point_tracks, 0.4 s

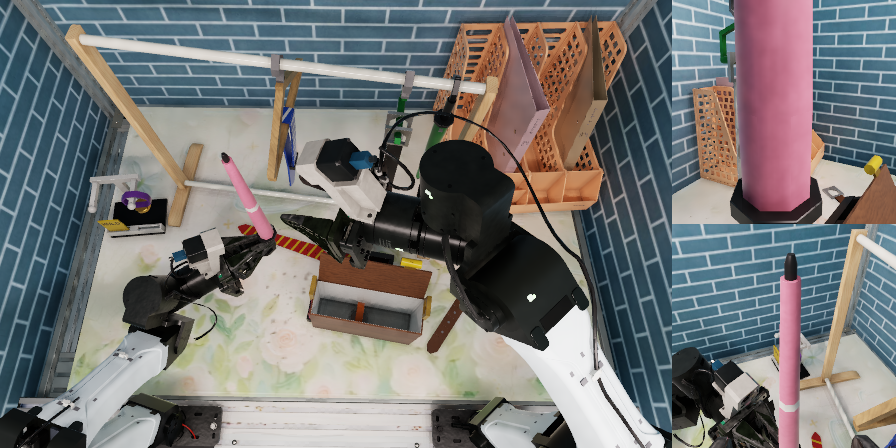R -39 -27 471, -90 -22 37, 35 -87 34, 50. L -113 26 673, 87 -49 -3, 45 82 -35, 13. Camera 922, 0 -38 -92
0: (404.0, 223.1, 0.427)
1: (288.7, 227.5, 0.459)
2: (312.3, 173.9, 0.483)
10: (201.0, 277.1, 0.676)
11: (269.4, 249.1, 0.667)
12: (261.4, 232.1, 0.679)

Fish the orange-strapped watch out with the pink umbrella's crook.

0: (401.2, 221.4, 0.425)
1: (285.3, 226.0, 0.456)
2: (308.4, 172.4, 0.479)
10: (200.9, 277.0, 0.676)
11: (267.8, 245.7, 0.669)
12: (262.9, 235.3, 0.676)
